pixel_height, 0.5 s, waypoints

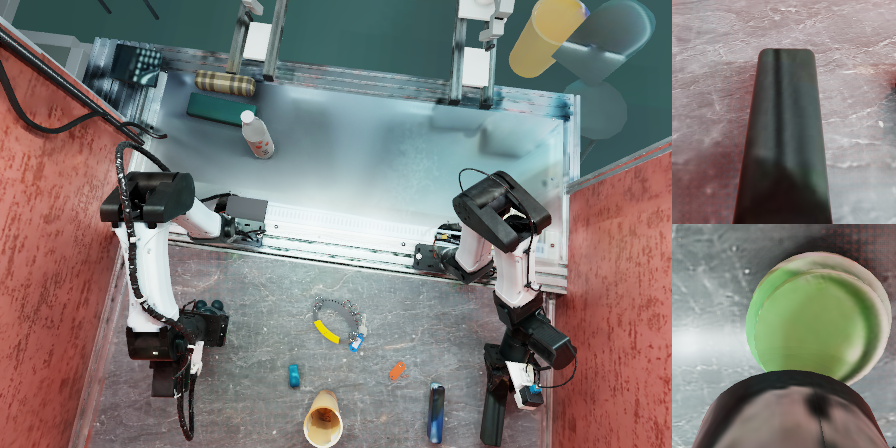R -300 854 -71, -1 100 5, -99 -1 12, 76. L 380 864 -210, -11 53 -84, -99 -2 12, 42. Camera 949, 0 98 19, 100 0 0

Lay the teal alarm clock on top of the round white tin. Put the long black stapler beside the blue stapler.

R202335075496510500459 L483404055488518501458
